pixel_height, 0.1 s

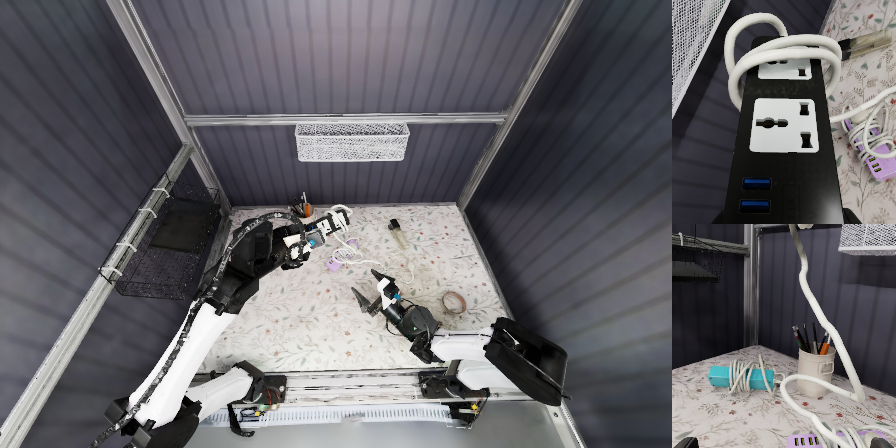R 83 692 333, -67 -15 72, 74 -6 67, 80. L -83 523 381, 51 41 75, 38 68 -63, 49. Camera 912, 0 78 63, 100 1 0

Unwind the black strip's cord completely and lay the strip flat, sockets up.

R360267236524506470499 L305236389500500500489
